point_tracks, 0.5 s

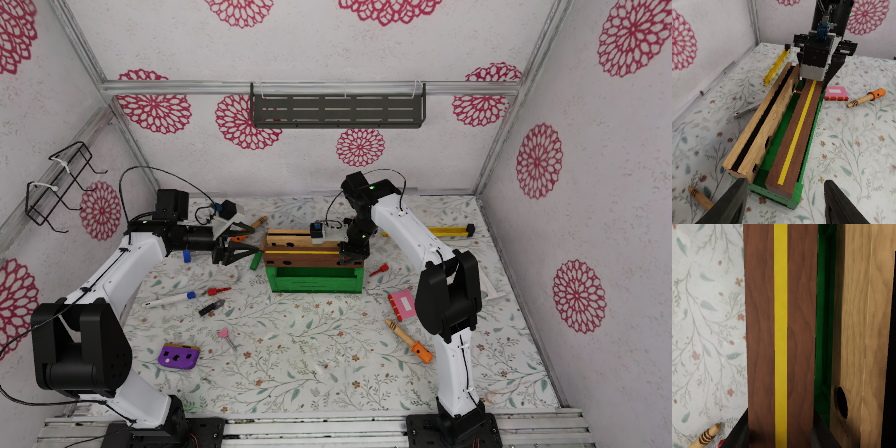R 20 82 875, -34 59 73, 1 -77 63, 34. L -204 39 808, 87 6 49, 29 74 -61, 57. Camera 881, -1 -64 -77
0: (362.1, 228.4, 0.787)
1: (343.9, 264.1, 0.858)
2: (343.8, 246.9, 0.892)
10: (197.9, 238.3, 0.750)
11: (253.7, 252.8, 0.785)
12: (249.2, 228.2, 0.832)

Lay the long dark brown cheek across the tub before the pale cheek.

0: (362.3, 229.2, 0.788)
1: (343.9, 267.4, 0.853)
2: (343.9, 245.3, 0.897)
10: (197.9, 238.3, 0.750)
11: (253.7, 252.9, 0.785)
12: (249.2, 228.1, 0.832)
